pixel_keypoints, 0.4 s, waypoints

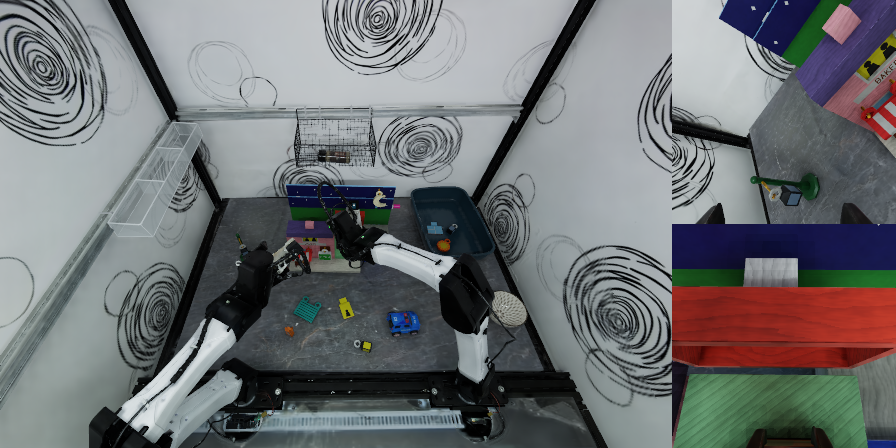R 54 30 911, 3 -18 98, 100 1 -3, 24. L -185 80 770, -4 -46 89, 58 71 39, 59. Camera 890, 0 -64 -77

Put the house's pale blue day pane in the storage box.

R517526496512512496522513497 L426583500445558502424527498
